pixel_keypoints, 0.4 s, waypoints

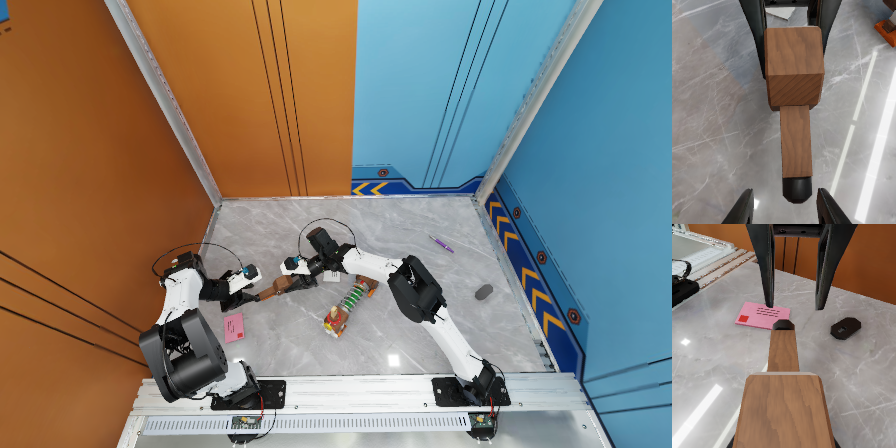R -160 195 885, -84 54 8, -43 -74 52, 38. L -259 209 842, 59 25 77, 38 76 -53, 40. Camera 892, -2 -63 -78

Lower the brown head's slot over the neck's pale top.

R481560510451591527450584505 L380597506417616507413586510
